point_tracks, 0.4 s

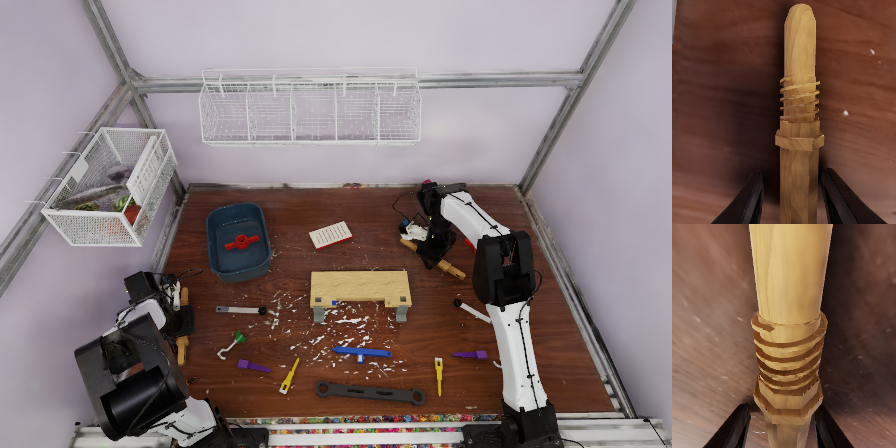R 277 102 1039, 8 69 72, 65 -58 49, 44. L -386 254 917, -8 33 94, 98 -16 14, 44. Camera 886, 0 -63 -78
0: (438.9, 231.5, 0.952)
1: (427.8, 267.3, 1.023)
2: (439.5, 253.2, 1.054)
10: (164.8, 321.4, 0.804)
11: (195.0, 322.8, 0.922)
12: (168.7, 328.0, 0.913)

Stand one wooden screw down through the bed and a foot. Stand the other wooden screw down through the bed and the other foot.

0: (439.6, 230.3, 0.953)
1: (428.3, 265.0, 1.027)
2: (439.2, 251.8, 1.055)
10: (165.3, 321.2, 0.805)
11: (194.5, 322.7, 0.922)
12: (169.7, 327.6, 0.913)
